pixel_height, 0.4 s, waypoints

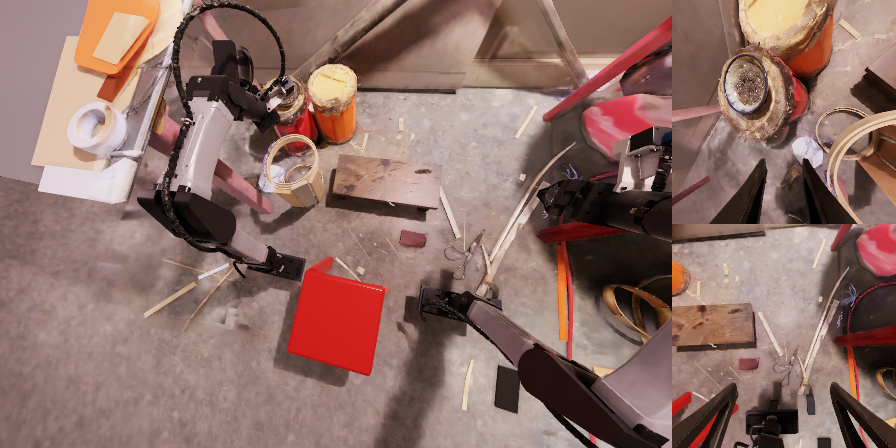R 415 414 123, 12 88 46, 97 -1 -23, 93. L -248 507 443, 6 86 51, 54 40 -74, 36. Camera 730, -10 98 19, 99 11 0

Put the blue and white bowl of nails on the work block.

R571198317 L279100222494543535499
